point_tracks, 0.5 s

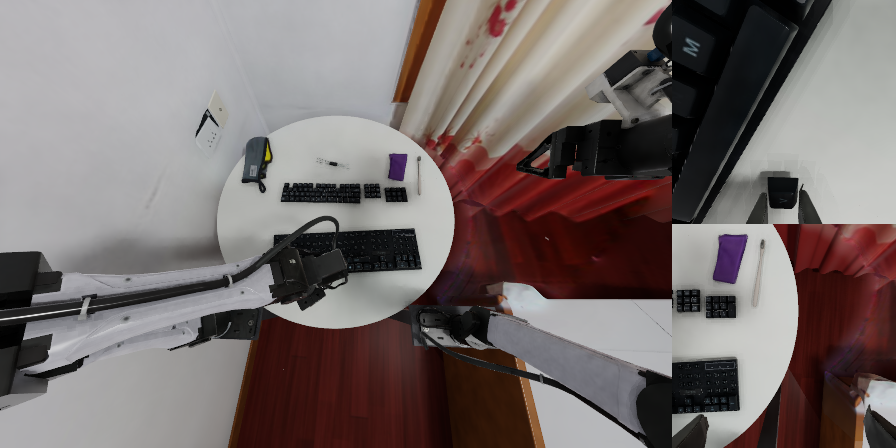R 359 -97 313, 1 -8 100, 100 0 -1, 92. L -74 172 525, 2 38 93, 54 78 -33, 16. Camera 573, -1 -38 -92
0: (688.3, 138.8, 0.193)
1: (519.9, 165.2, 0.313)
2: (588.7, 165.2, 0.312)
10: (300.5, 282.3, 0.414)
11: (312.3, 292.2, 0.519)
12: (305.9, 280.5, 0.531)

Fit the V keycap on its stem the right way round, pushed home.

0: (688.6, 138.7, 0.193)
1: (520.1, 165.1, 0.313)
2: (588.9, 165.1, 0.312)
10: (300.9, 282.4, 0.417)
11: (313.9, 295.9, 0.519)
12: (303.6, 277.4, 0.538)
